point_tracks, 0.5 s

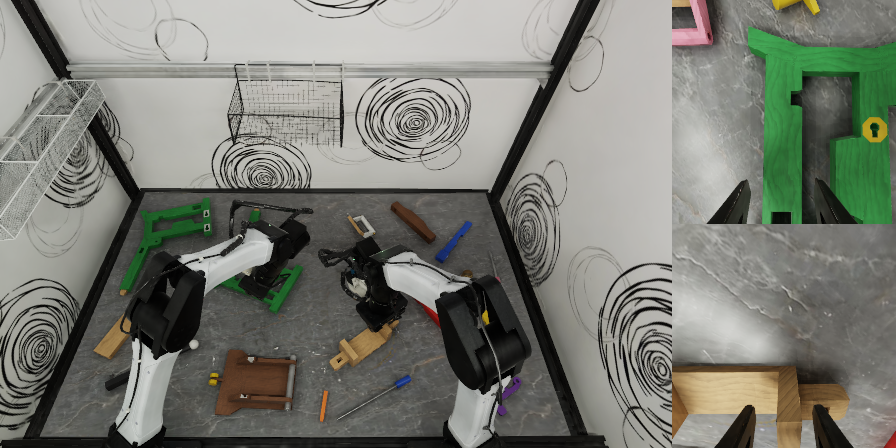R 102 233 917, 0 65 76, 80 -46 39, 40. L -204 152 967, -40 43 81, 40 -71 58, 47. Camera 897, 1 -64 -77
0: (383.4, 296.6, 0.825)
1: (369.2, 329.0, 0.906)
2: (388.2, 315.0, 0.928)
10: (266.9, 268.6, 0.869)
11: (261.5, 274.2, 0.986)
12: (247.7, 295.6, 0.947)

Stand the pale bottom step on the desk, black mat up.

0: (383.1, 296.4, 0.827)
1: (368.7, 328.6, 0.907)
2: (387.8, 314.5, 0.930)
10: (267.0, 268.5, 0.869)
11: (261.6, 273.9, 0.986)
12: (247.5, 295.7, 0.947)
